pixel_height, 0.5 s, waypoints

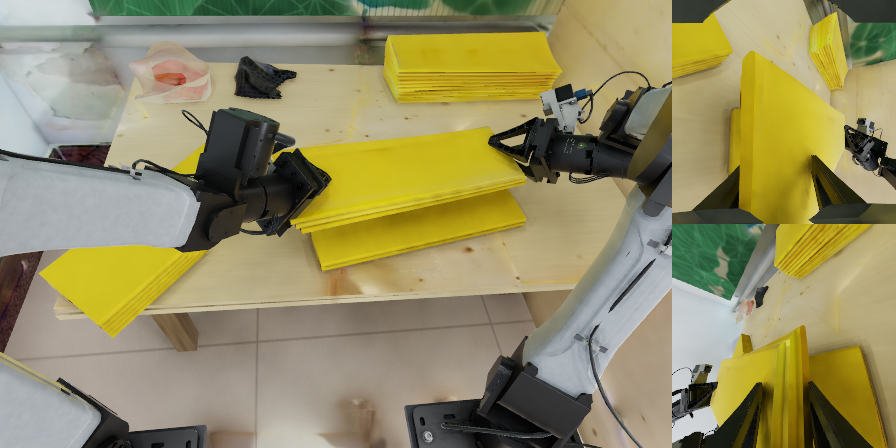R 297 460 520, -71 43 56, 61 77 18, 45. L -16 463 412, 51 59 62, 60 -77 24, 62. Camera 569, 4 80 61, 100 -5 0

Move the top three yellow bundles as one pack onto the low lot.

R515163084500503501497 L331195088500504502497
